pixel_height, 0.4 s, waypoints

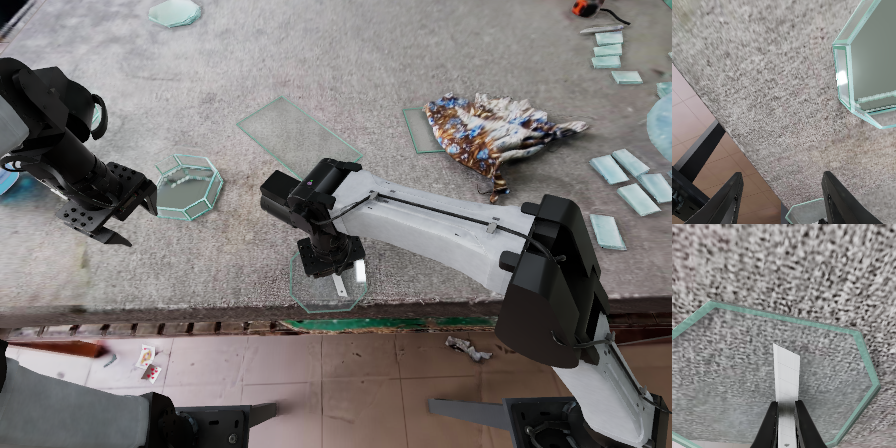R 1 546 206, 6 100 -1, 95 -6 30, 13. L -318 436 235, 0 100 -1, 40 1 92, 60. Camera 563, 1 88 48, 100 -1 0

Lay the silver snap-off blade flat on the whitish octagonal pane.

R329268021500499505525 L138225127501501500499
